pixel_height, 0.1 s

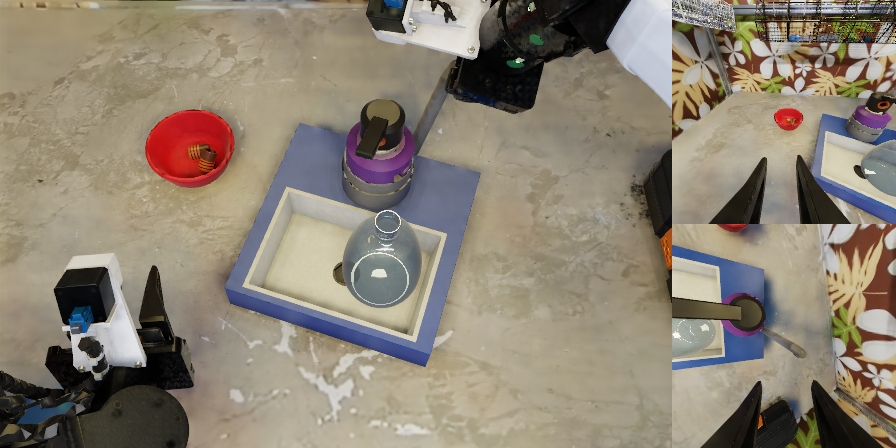R 129 462 418, -13 88 45, 25 -42 88, 49. L -174 525 227, -9 17 98, 100 0 9, 30. Camera 696, 0 88 48, 100 0 0

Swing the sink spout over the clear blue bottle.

R472068220495487495501 L135283170500500500501
